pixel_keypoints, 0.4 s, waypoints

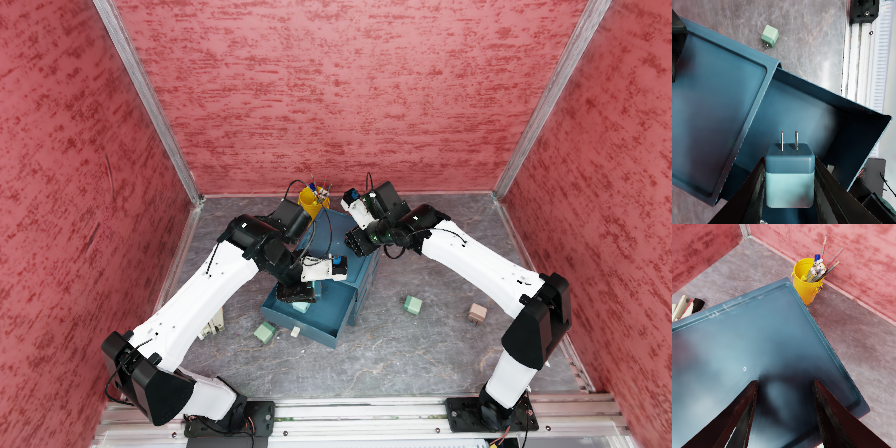R 54 32 817, -41 12 90, 76 -51 41, 54. L -55 146 712, 38 54 75, 4 80 -60, 41. Camera 880, 0 -65 -76

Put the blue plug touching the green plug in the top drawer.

R546520525512543521535519524 L461576549485619553487606517
